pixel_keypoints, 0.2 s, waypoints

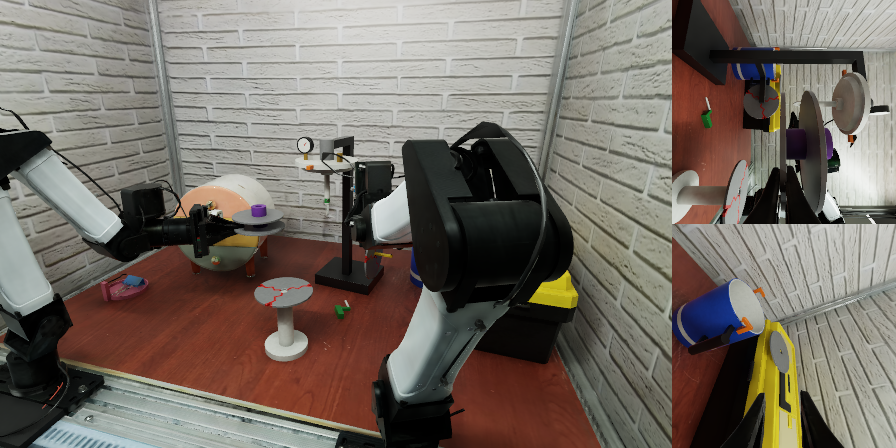R 169 -20 717, 64 -11 76, 37 -82 -43, 26. L -212 9 780, 98 -6 19, 0 -95 -31, 4. Camera 462, 0 -95 -32

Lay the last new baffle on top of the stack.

R558494525586494518594468522 L343511502402500501403512499
